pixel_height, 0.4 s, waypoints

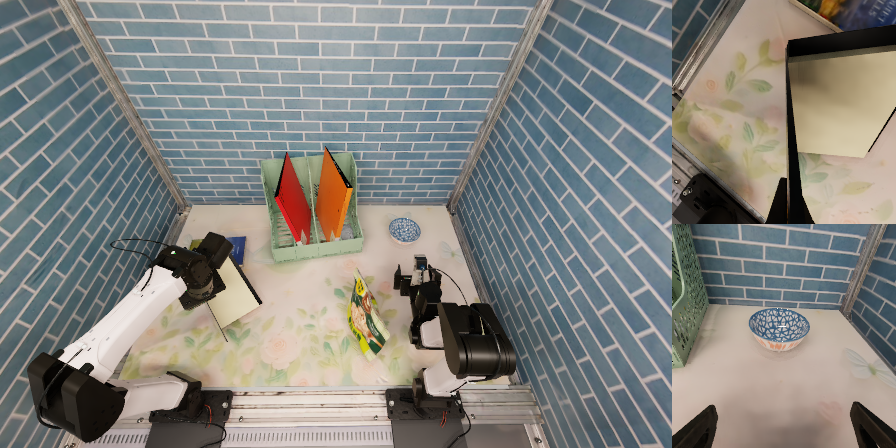R 264 791 481, 8 21 97, 99 -11 -6, 91. L -349 715 346, -34 91 22, 76 13 64, 2. Camera 899, 1 77 64, 100 -2 0

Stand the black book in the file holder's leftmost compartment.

R414268108 L201292190511527527498
